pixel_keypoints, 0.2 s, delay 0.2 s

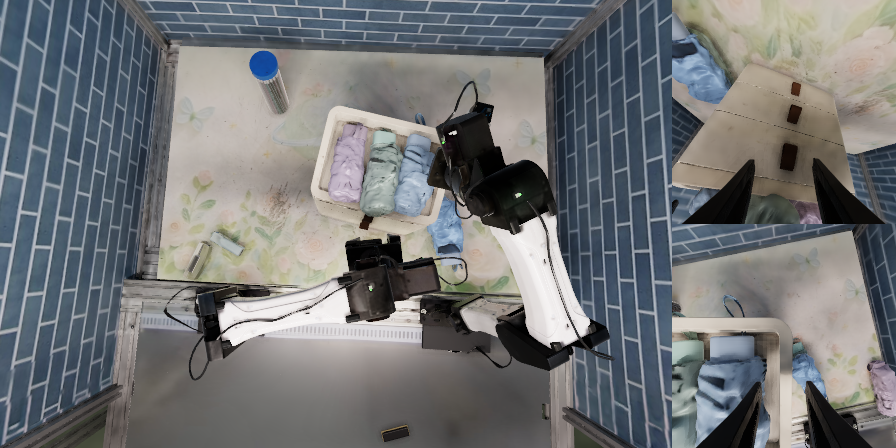R 224 -115 642, 11 -34 93, 97 23 -3, 44. L 80 36 697, 9 -39 92, -98 12 14, 58. Camera 926, -1 -11 -99

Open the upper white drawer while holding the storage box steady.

R630431499600407499628417499 L535555549514508528546514549
